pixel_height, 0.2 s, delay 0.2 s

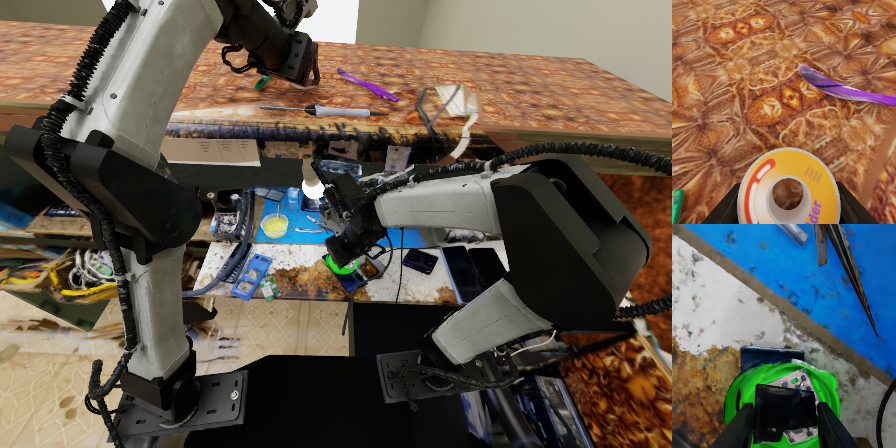R 42 520 353, -17 96 24, 82 0 57, 42. L -54 179 533, 40 62 68, 86 0 -50, 56. Camera 553, 4 75 66, 100 -5 0

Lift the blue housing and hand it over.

R343254047499500499513 L297066394504500497514
